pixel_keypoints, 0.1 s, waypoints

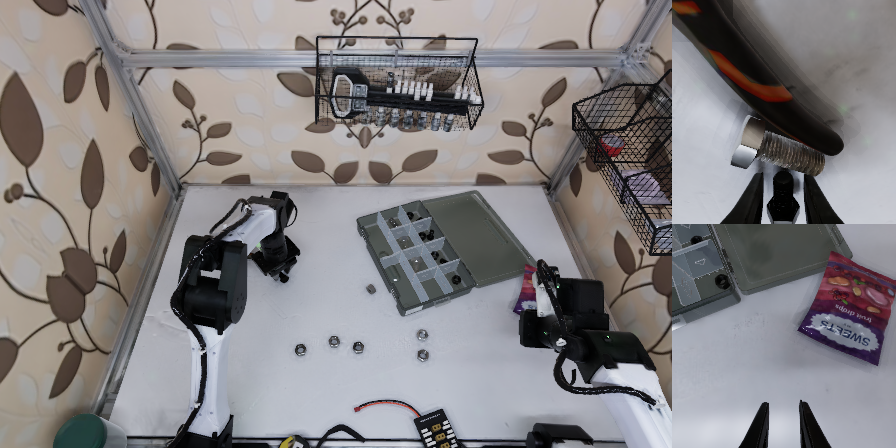R 394 200 805, 5 8 100, 100 4 -5, 20. L -142 125 1017, 2 63 77, 78 -49 38, 28. Camera 881, -1 -63 -78

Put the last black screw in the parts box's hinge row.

R723664500685646500702648500 L438532499452567498438580501
